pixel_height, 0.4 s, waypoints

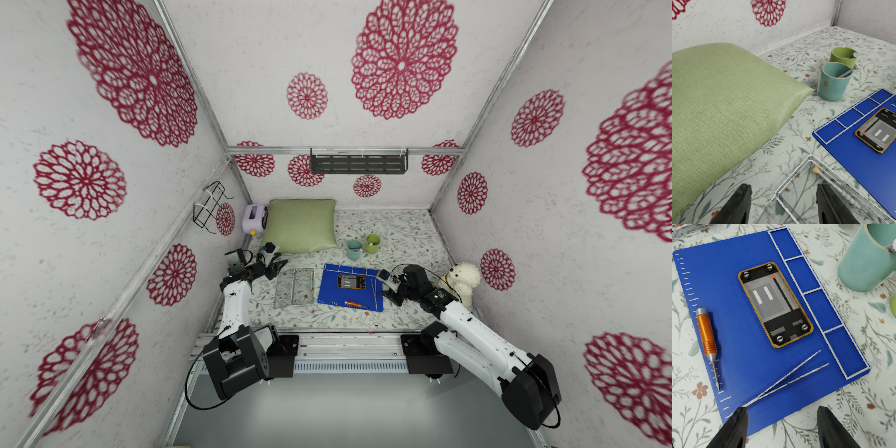R 208 773 320, -55 72 42, 52 -9 85, 45. L -220 693 412, 62 39 68, 73 2 -68, 46. Camera 887, 1 75 66, 100 -1 0

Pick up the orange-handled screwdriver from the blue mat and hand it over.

R377296106488478488493 L287264201498530499493
